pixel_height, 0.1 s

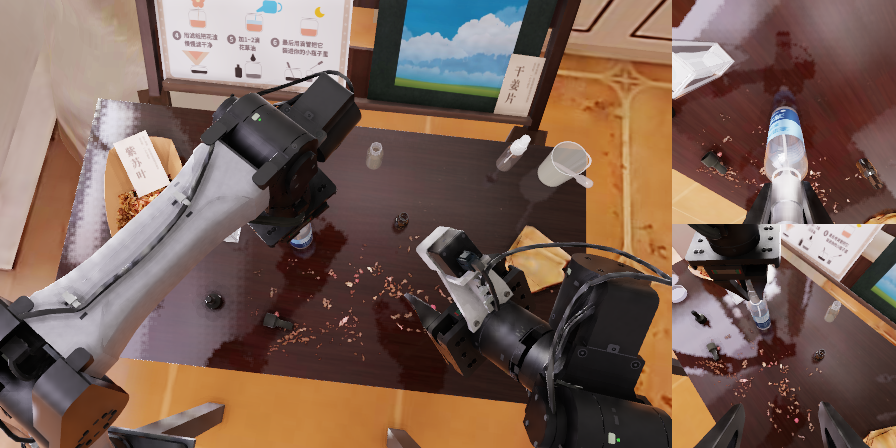R 105 553 74, -50 67 54, 74 2 67, 55. L -54 643 172, 2 100 0, 74 -1 67, 21. Camera 760, 0 97 25, 100 0 0

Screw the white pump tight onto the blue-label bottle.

R433283207500500500501 L294221103496476503495
